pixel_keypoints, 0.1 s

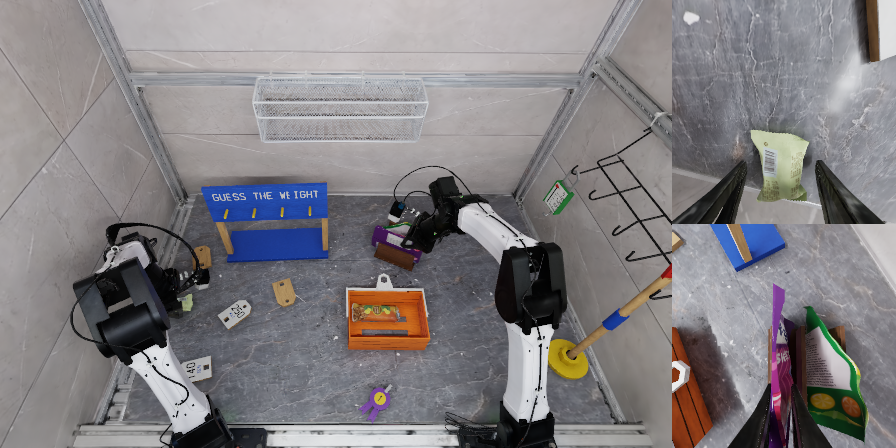R 198 51 1003, -48 36 80, 45 -68 58, 15. L -424 211 952, 8 60 79, 36 72 -59, 67. Camera 891, 1 -64 -77

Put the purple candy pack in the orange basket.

R602501502571528506573520498 L320586500344641497340596502
